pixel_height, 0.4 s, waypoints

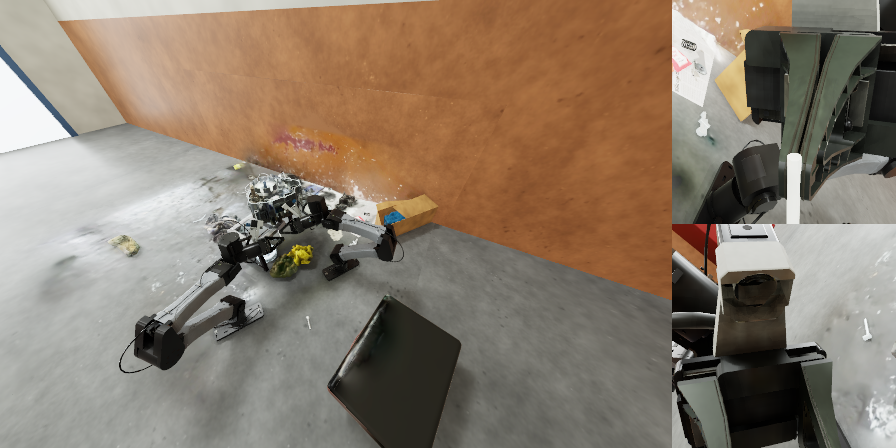R -226 598 575, -91 14 -39, -18 71 68, 3. L -230 621 549, 83 7 55, 42 -73 -54, 46. Camera 903, 0 69 72, 100 0 0

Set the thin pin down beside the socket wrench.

R282232306500500500497 L280239290502500500501
